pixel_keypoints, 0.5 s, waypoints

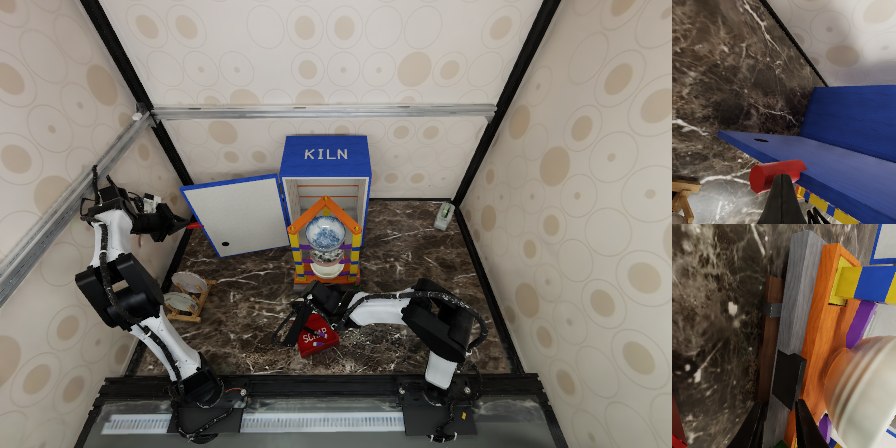R -24 225 917, -13 -5 99, -15 -99 -7, 21. L -476 -6 896, 46 -3 89, 61 -71 -34, 0. Camera 907, 0 -64 -77

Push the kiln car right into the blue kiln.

R496620502493607502492593502 L310496493353490492350498492
